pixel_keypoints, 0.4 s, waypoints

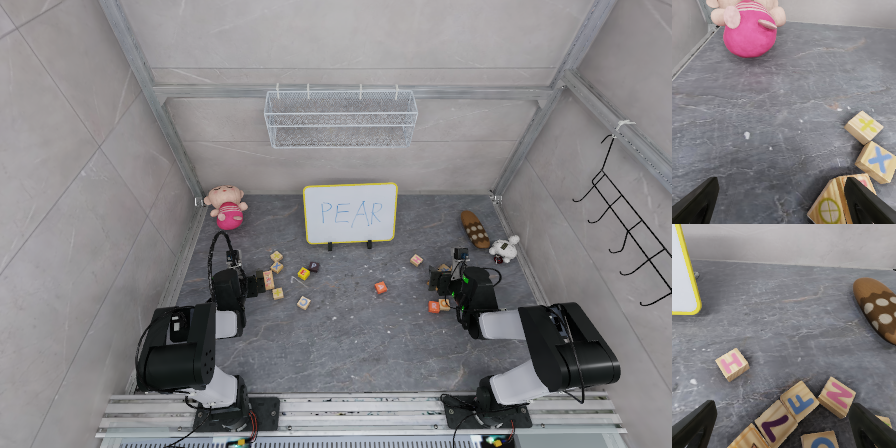R 335 135 950, -6 -43 90, 100 -5 4, 93. L -284 152 952, -12 -34 93, 99 -10 9, 93. Camera 884, 1 -63 -77

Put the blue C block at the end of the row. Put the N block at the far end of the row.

R629589483601565495622559489 L401599475422570479399577489
